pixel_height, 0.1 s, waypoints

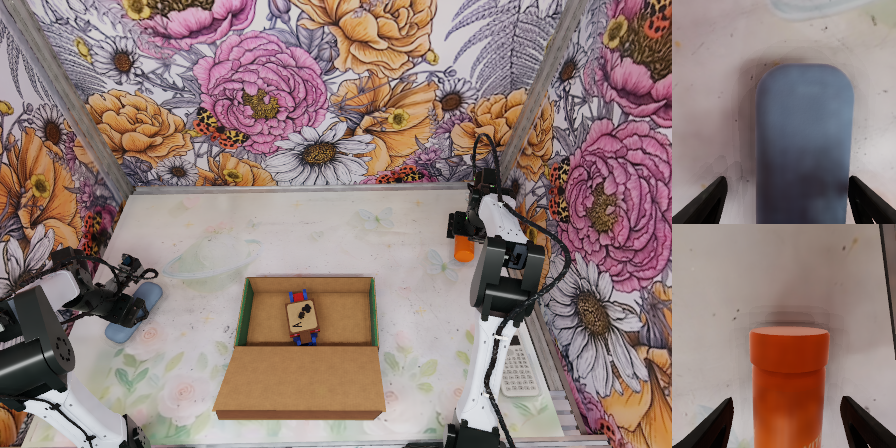R 354 851 650, 7 95 29, 98 0 -22, 77. L -507 869 446, 11 94 31, 94 0 -35, 84. Camera 897, 0 77 63, 100 0 0

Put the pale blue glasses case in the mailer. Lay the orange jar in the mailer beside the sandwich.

R466240033499500500501 L133310025498502499499
